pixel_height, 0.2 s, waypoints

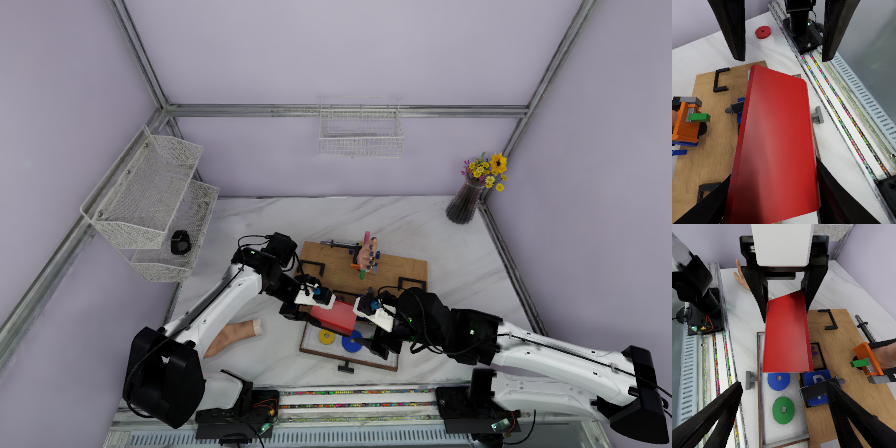R 78 683 262, -71 62 33, 33 -11 94, 83. L -30 712 304, 70 69 -15, -32 12 -94, 58. Camera 883, 1 77 63, 100 -1 0

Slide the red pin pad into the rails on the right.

R366322199500499500501 L321310173498501499459
